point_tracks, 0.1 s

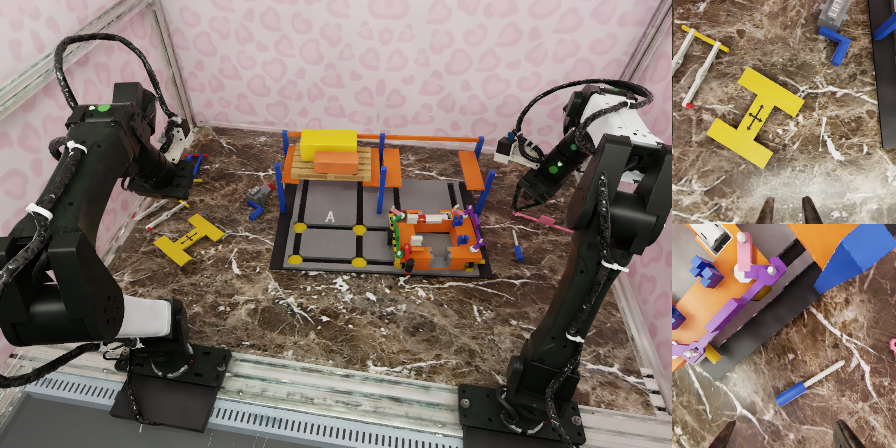R 391 -48 865, -28 58 77, 67 -46 59, 52. L -295 -56 779, 6 30 95, 99 12 -10, 16. Camera 746, 0 -67 -74
0: (562.5, 161.3, 0.773)
1: (515.3, 208.5, 0.844)
2: (529.2, 193.9, 0.886)
10: (148.5, 166.6, 0.665)
11: (189.0, 195.3, 0.777)
12: (171.1, 193.2, 0.781)

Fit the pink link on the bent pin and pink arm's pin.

0: (570.8, 157.1, 0.757)
1: (521.0, 201.0, 0.842)
2: (544.2, 189.7, 0.872)
10: (148.6, 166.5, 0.665)
11: (189.0, 195.2, 0.777)
12: (171.2, 193.1, 0.781)
